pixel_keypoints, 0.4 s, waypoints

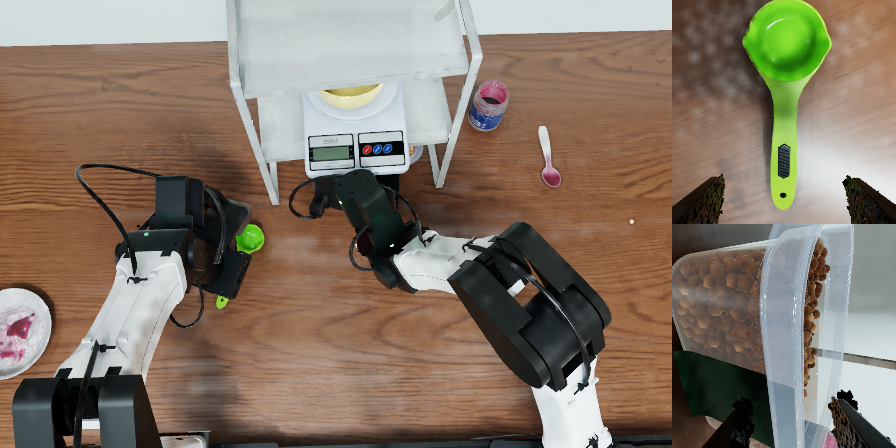R 64 -102 937, 4 -69 72, -1 -72 -69, 32. L -170 66 881, 13 13 98, 92 35 -16, 53. Camera 911, -3 -36 -93

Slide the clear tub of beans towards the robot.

R540481500539421496540392504 L361557500410576501370552500
